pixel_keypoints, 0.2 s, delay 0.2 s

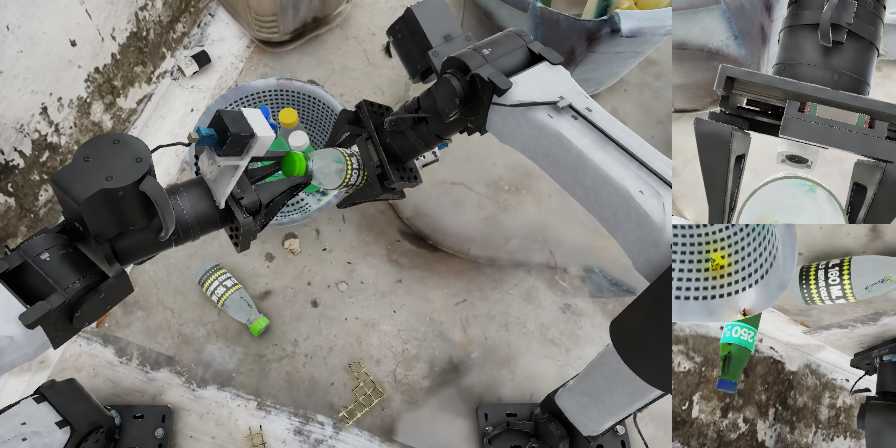R 2 -57 604, -71 39 58, 33 92 -21, 66. L -45 -57 524, 83 -37 41, 51 80 -31, 29. Camera 742, 1 -41 -91

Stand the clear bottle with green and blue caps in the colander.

R637307421533347431559440433 L344462512457437538437393534
